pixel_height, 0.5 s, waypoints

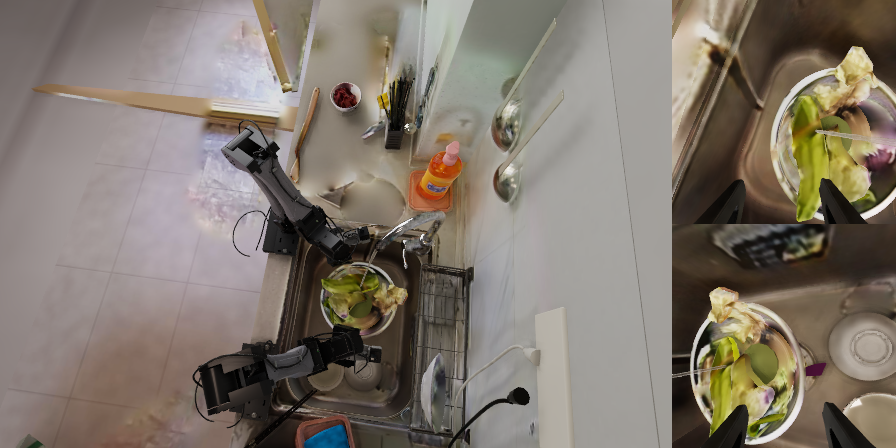R 58 1222 94, 50 83 25, -12 35 -93, 56. L 37 1221 356, 51 86 -3, 22 -16 -96, 56. Camera 1428, 0 94 35, 100 0 0

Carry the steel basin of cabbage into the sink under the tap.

R348344191504509514501 L347253206501497501501
